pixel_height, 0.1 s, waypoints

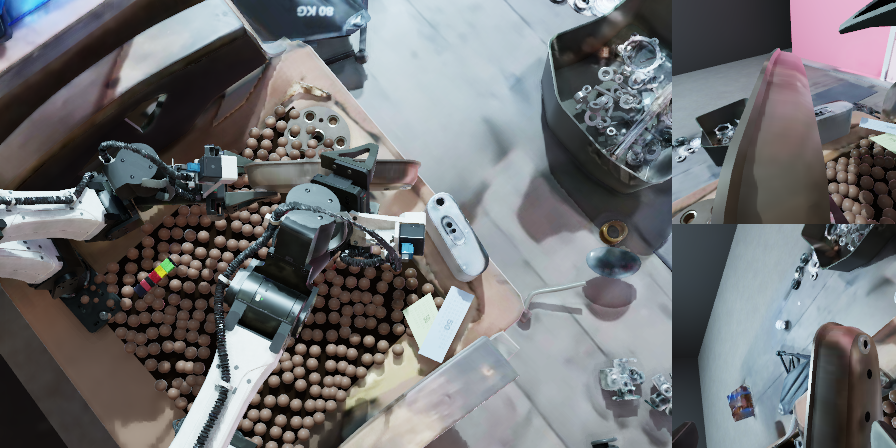R 42 837 240, 52 49 70, 4 80 -60, 91. L -101 947 270, 100 6 6, 5 7 -100, 34. Camera 1123, 0 98 21, 100 0 0

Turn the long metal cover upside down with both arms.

R361178257469498501496 L268181185503501495481
